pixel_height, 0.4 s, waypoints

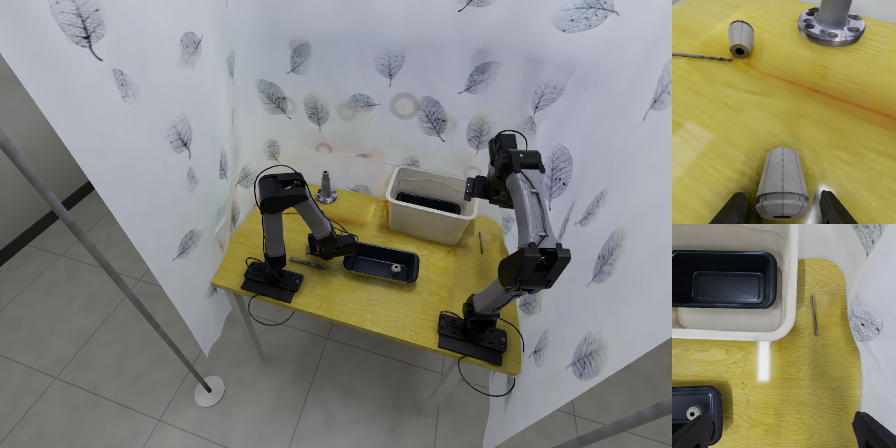R 445 688 738, 14 89 43, 96 -1 -29, 92. L -57 978 849, -17 53 83, 98 -1 21, 50. Camera 998, 0 73 68, 100 0 0

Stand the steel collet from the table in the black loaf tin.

R485201309 L320236020500500501496
